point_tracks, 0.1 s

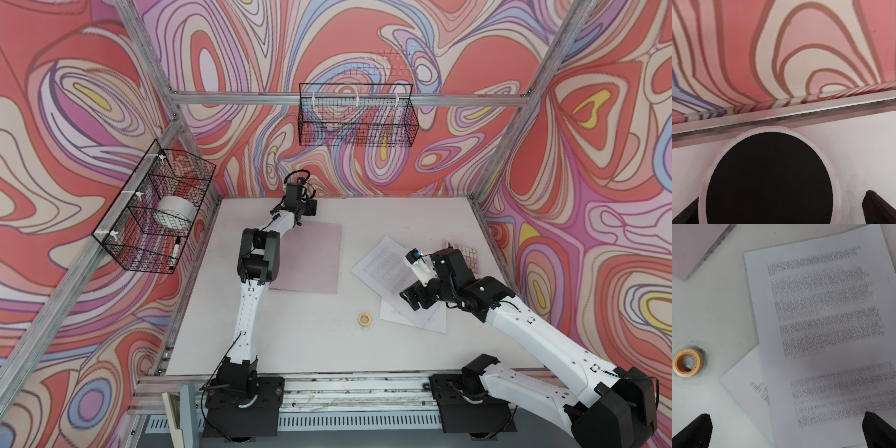R 226 182 792, -34 15 93, 82 -44 37, 88. L -135 -87 1150, 12 -23 97, 99 12 -9, 87. Camera 873, 1 -63 -78
0: (442.9, 289.8, 0.681)
1: (400.2, 296.7, 0.772)
2: (426.6, 277.1, 0.812)
10: (296.7, 208.4, 1.034)
11: (316.5, 204.9, 1.145)
12: (291.6, 201.9, 1.155)

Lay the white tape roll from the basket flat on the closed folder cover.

0: (442.9, 289.7, 0.681)
1: (400.2, 296.6, 0.772)
2: (426.5, 277.0, 0.813)
10: (293.4, 204.6, 0.972)
11: (311.5, 199.1, 1.085)
12: (287.9, 197.4, 1.089)
